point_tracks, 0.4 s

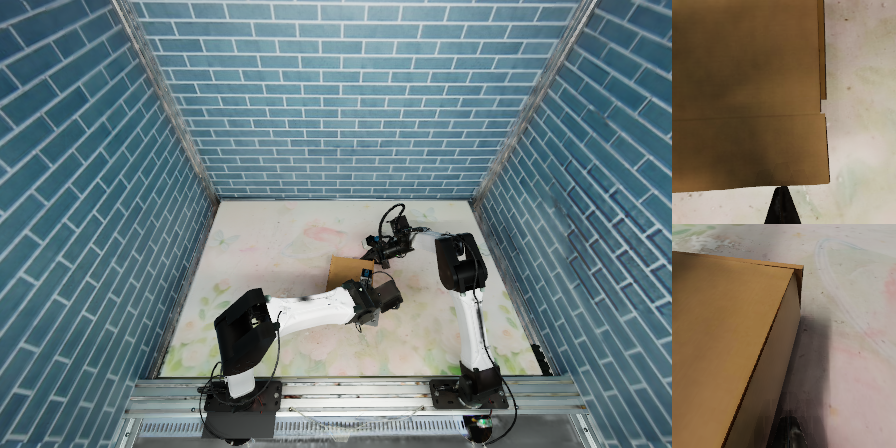R 97 136 1024, -89 37 28, -12 -77 63, 0. L 72 258 825, 5 29 96, 99 12 -9, 0. Camera 888, 1 -64 -77
0: (392.7, 249.4, 0.990)
1: (362.7, 262.8, 1.017)
2: (361.7, 258.3, 1.030)
10: (361.4, 310.7, 0.710)
11: (363.3, 310.8, 0.824)
12: (356.6, 309.8, 0.826)

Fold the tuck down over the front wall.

0: (392.7, 250.3, 0.990)
1: (362.5, 263.8, 1.012)
2: (361.4, 259.3, 1.024)
10: (359.7, 315.1, 0.729)
11: (361.3, 314.6, 0.843)
12: (354.8, 313.5, 0.845)
